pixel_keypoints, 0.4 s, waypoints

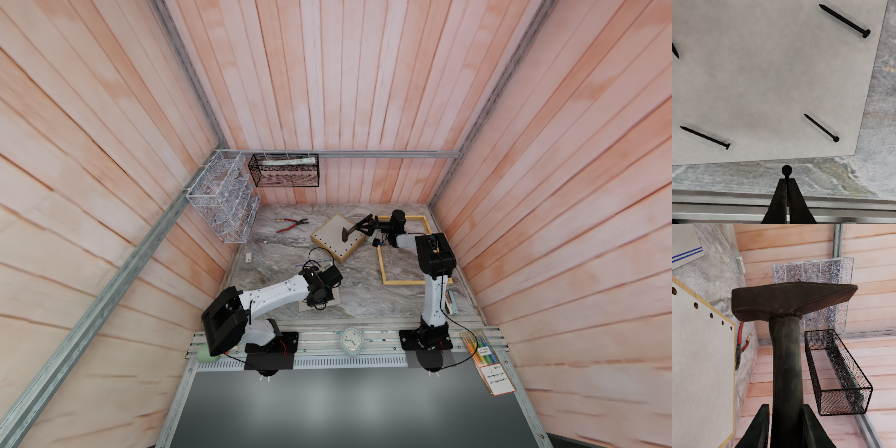R 108 13 907, -100 -4 2, 1 -70 -71, 21. L -59 315 794, 7 53 84, 97 -24 8, 1. Camera 878, 1 -63 -77

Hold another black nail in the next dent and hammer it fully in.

R547505496523506487523502503 L481602463489595486486595489
